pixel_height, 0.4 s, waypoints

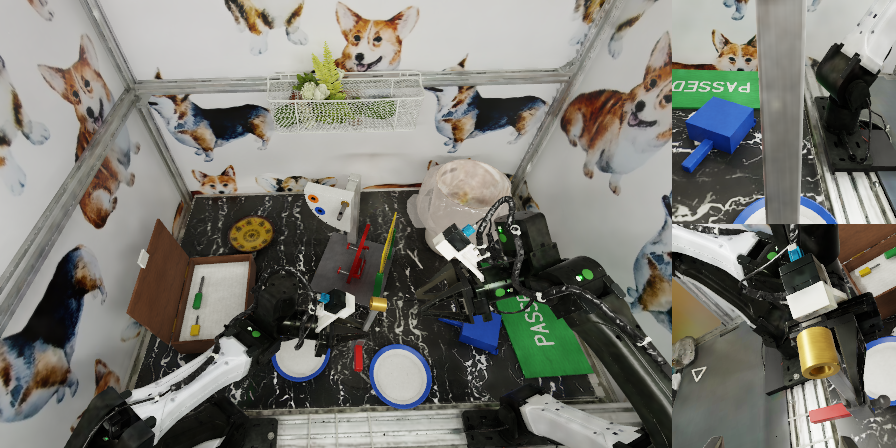R 145 537 272, -94 31 -12, 6 50 86, 47. L 43 672 275, 98 20 -6, -4 -8 -100, 10. Camera 894, -1 77 63, 100 1 0

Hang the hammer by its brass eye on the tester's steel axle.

R426301357500500500501 L368334230508510491490
